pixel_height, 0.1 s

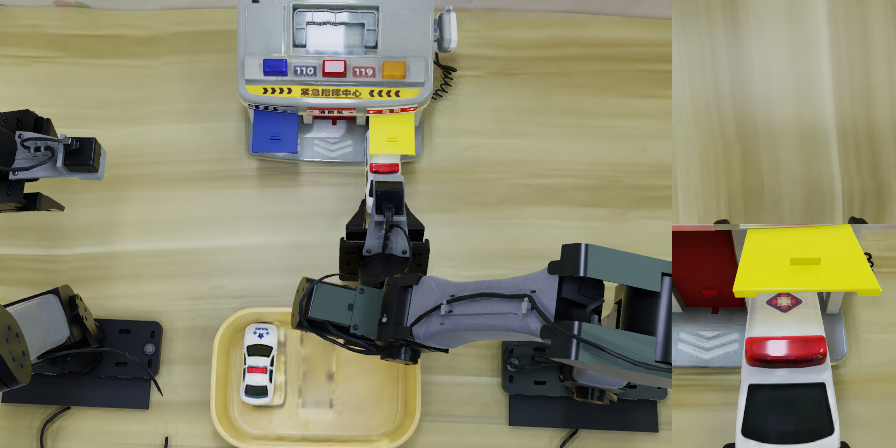R 57 991 262, 2 48 88, 100 -1 -2, 42. L -318 916 274, 38 93 -2, -4 -1 -100, 55. Camera 1053, 0 97 24, 100 0 0

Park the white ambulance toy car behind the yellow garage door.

R386201055502501501458 L056182137500500500501
